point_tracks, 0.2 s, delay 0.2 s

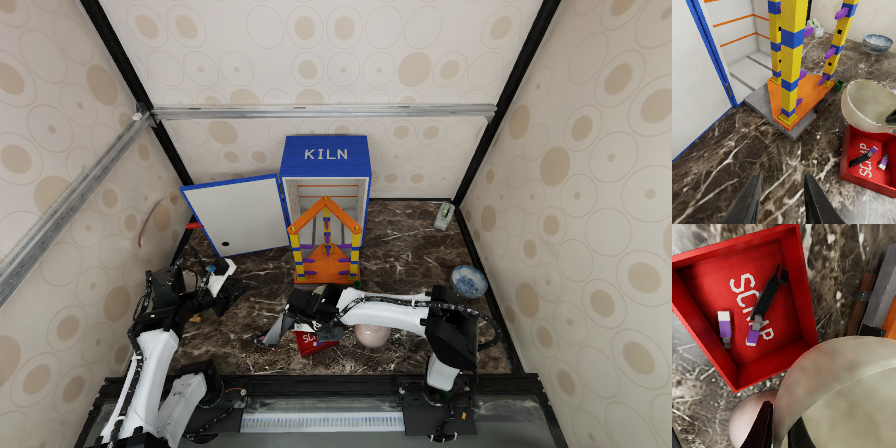R -19 283 818, -1 39 92, -8 -92 39, 9. L -259 167 783, 68 -19 71, 66 57 -48, 32. Camera 907, 0 -64 -77
0: (328.7, 318.7, 0.707)
1: (329.8, 327.5, 0.812)
2: (329.1, 317.0, 0.823)
10: (197.6, 301.2, 0.698)
11: (246.9, 290.9, 0.771)
12: (237.5, 278.3, 0.796)

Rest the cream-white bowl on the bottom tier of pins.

0: (328.3, 310.6, 0.719)
1: (327.8, 316.9, 0.828)
2: (327.3, 309.0, 0.836)
10: (197.6, 301.2, 0.698)
11: (246.9, 290.9, 0.771)
12: (237.4, 278.3, 0.796)
